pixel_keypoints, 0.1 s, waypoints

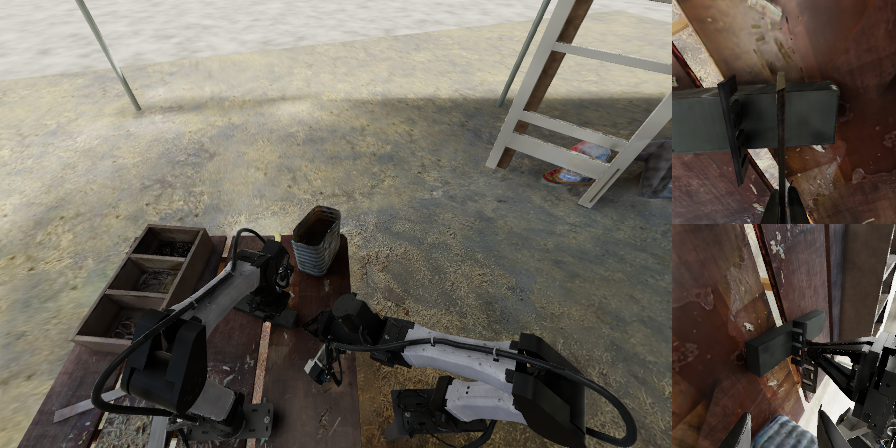R -61 272 709, -76 20 62, -56 -67 -48, 37. L -176 248 789, 3 66 75, 93 27 -27, 3. Camera 849, 1 -66 -75

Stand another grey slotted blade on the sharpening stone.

R513661500484667503468649498 L429608513439639512434636508
